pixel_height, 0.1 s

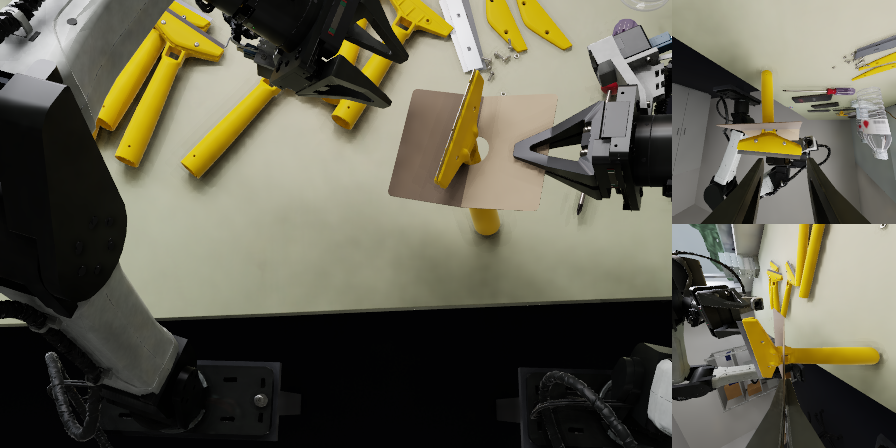R 120 532 216, -89 41 20, 38 91 -14, 1. L -3 515 287, 76 59 -28, 34 0 94, 44. Camera 697, -9 96 28, 100 9 0

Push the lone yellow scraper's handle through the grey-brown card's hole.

R497147164500494485499 L348071183500488500501
